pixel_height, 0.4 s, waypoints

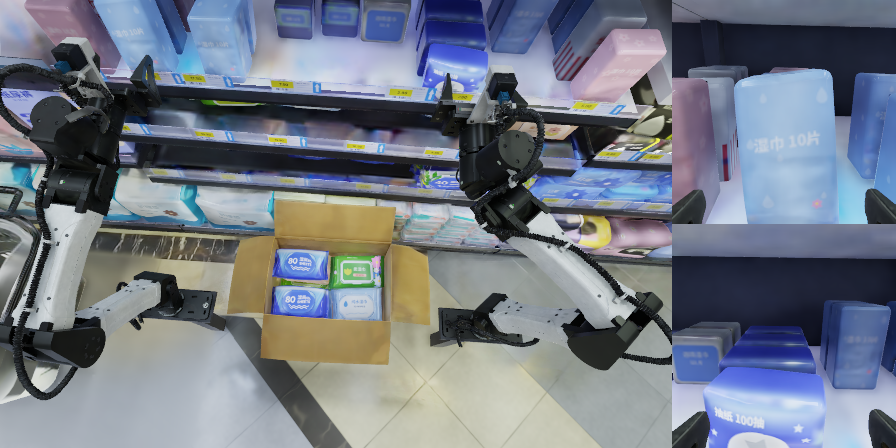R 249 472 470, 7 -18 98, 100 -2 -7, 93. L -374 478 516, 8 -14 99, 100 -3 -9, 93. Camera 966, 1 92 39, 100 -2 0

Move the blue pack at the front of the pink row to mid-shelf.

R476082495500500500501 L123058498505498503501
